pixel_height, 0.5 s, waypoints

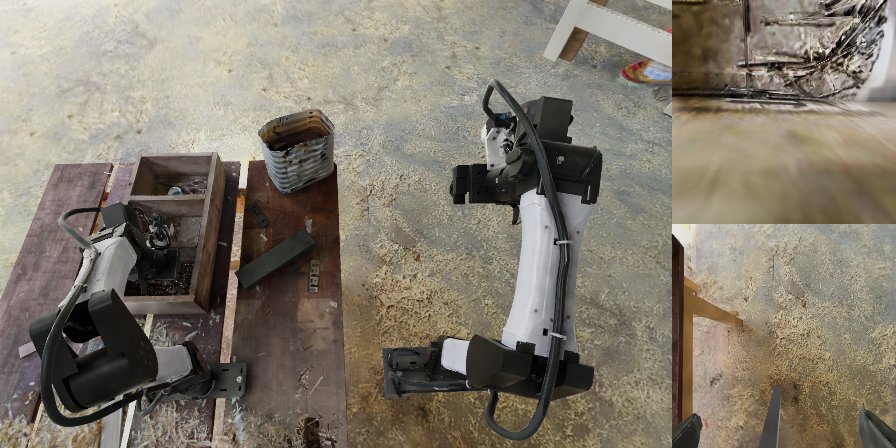R 265 565 379, -2 88 48, 100 1 2, 92. L -387 820 311, 0 98 18, 100 -1 3, 3. Camera 866, 0 88 47, 100 0 0

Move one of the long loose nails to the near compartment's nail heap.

R479189301 L170272049501500500511
